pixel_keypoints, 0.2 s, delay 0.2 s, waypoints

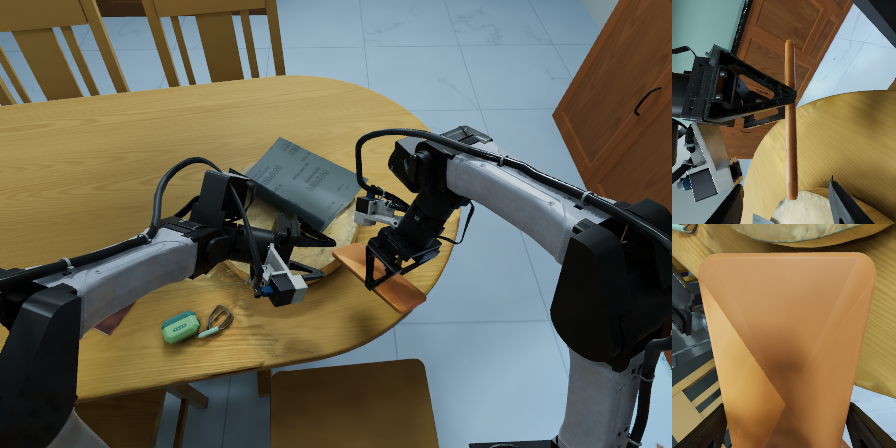R 84 87 661, -40 76 51, 66 -15 73, 82. L -22 56 646, 93 21 31, -34 83 44, 58. Camera 709, 0 -55 -83

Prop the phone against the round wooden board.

R588492482538579507557566463 L414529499480576499493523502
